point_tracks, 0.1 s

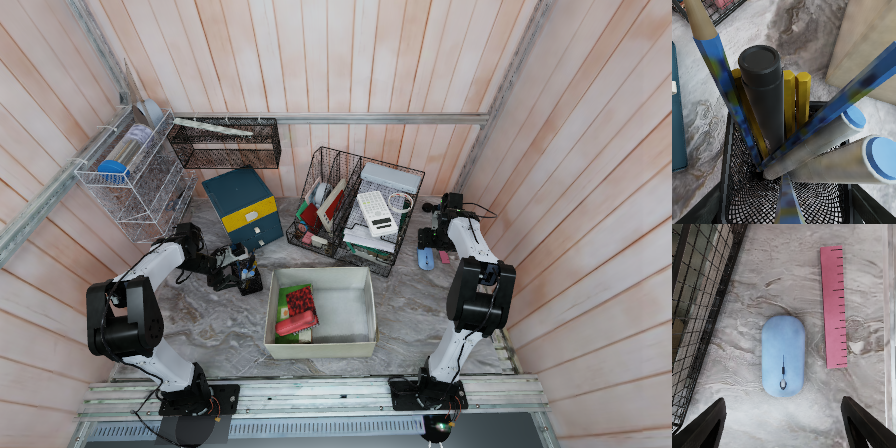R 327 73 950, 4 33 94, 100 7 -7, 84. L -316 159 901, 57 35 75, 33 73 -60, 76. Camera 886, 0 -63 -77
0: (444.2, 235.2, 0.836)
1: (417.2, 244.3, 0.953)
2: (448.5, 246.6, 0.946)
10: (203.0, 264.5, 0.811)
11: (239.4, 286.4, 0.872)
12: (235.6, 261.4, 0.929)

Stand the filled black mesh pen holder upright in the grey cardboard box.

0: (444.2, 235.2, 0.836)
1: (417.0, 244.4, 0.953)
2: (448.6, 246.6, 0.946)
10: (200.3, 259.8, 0.794)
11: (236.7, 276.8, 0.867)
12: (234.6, 262.5, 0.899)
